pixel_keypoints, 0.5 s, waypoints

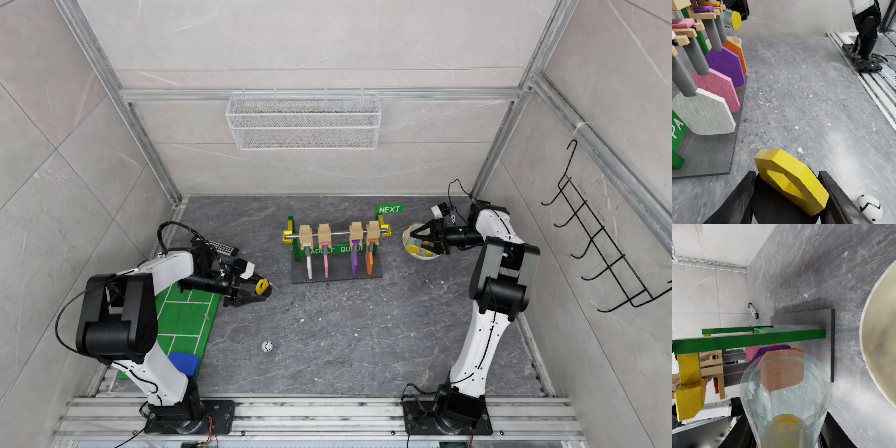R 240 42 939, -87 8 48, 44 56 70, 41. L -196 176 842, 94 24 25, -2 77 -63, 44. Camera 890, 0 -64 -77

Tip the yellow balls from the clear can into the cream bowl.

R607581472562581470564578445 L381584500426603517428593484
